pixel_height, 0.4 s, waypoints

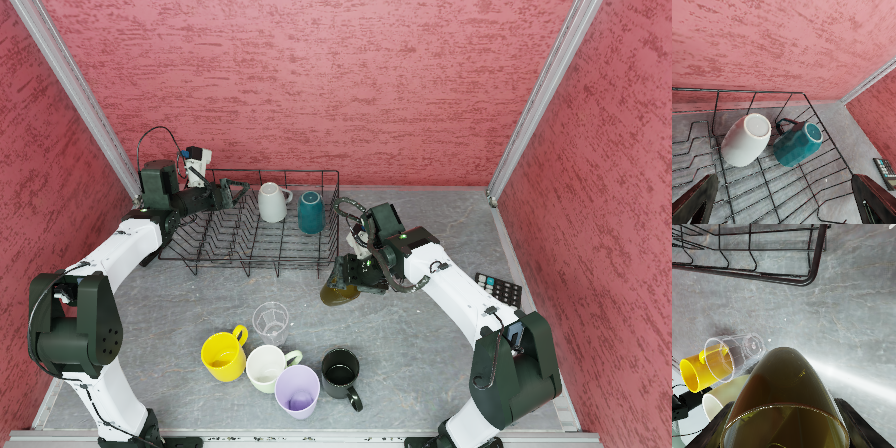R 24 723 414, -54 83 13, 84 52 15, 71. L -245 646 636, 61 34 71, 76 -50 -41, 95. Camera 879, 1 78 63, 100 -1 0

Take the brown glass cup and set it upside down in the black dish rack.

R326260196509500537459 L217197263495504472501
